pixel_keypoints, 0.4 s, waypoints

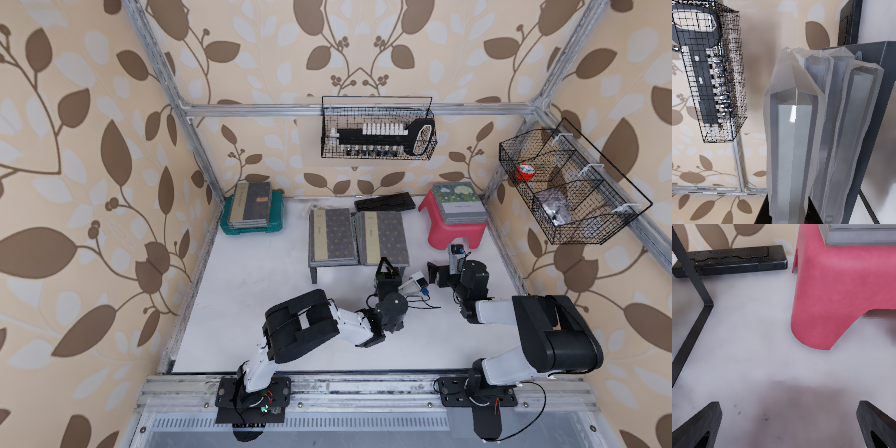R 369 136 944, -8 -40 91, 100 -8 5, 95. L 142 113 816, -1 -78 63, 0 63 78, 14. Camera 887, -1 -63 -77

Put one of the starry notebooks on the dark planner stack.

L554610481549554475550549488
